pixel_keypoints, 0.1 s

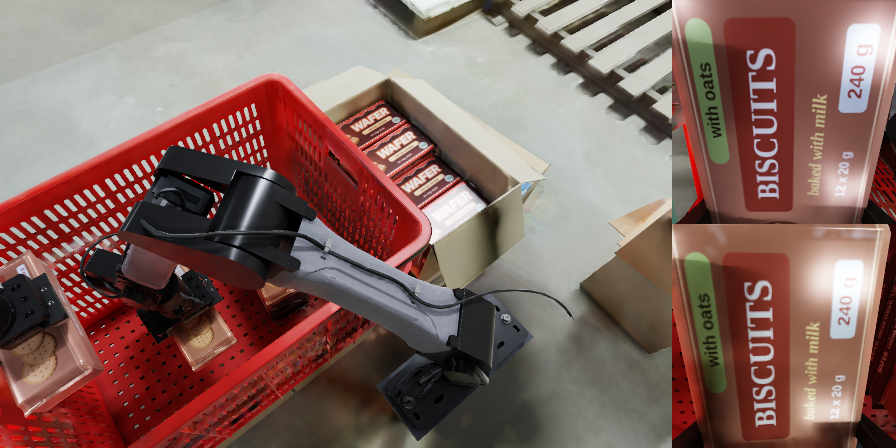R -269 159 781, -10 38 92, 79 -54 30, 77. L -397 143 564, -8 40 91, 78 -54 30, 76. Camera 911, 0 -50 -87

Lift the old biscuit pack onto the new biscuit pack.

R337612521331653521375610517 L142635504234631501164696504
